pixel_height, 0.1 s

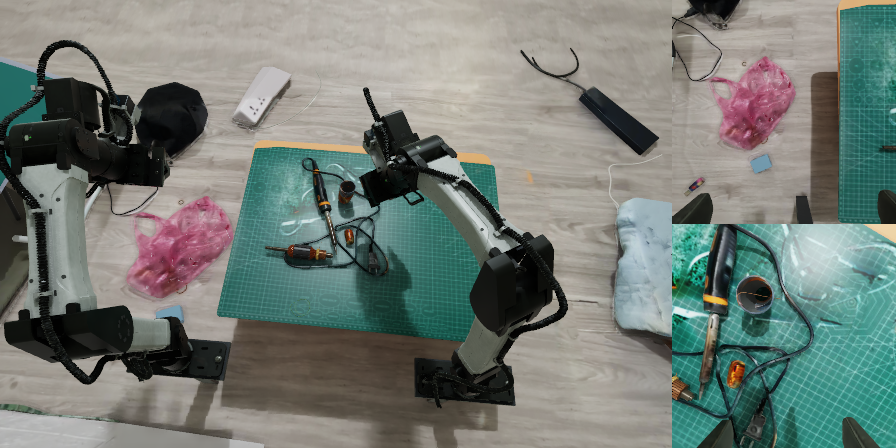R 110 773 487, -16 93 33, 91 1 42, 63. L -354 641 443, 3 89 46, 100 -1 -6, 94. Camera 942, 1 89 46, 100 -2 0

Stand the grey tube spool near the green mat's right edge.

R359182143505493503499
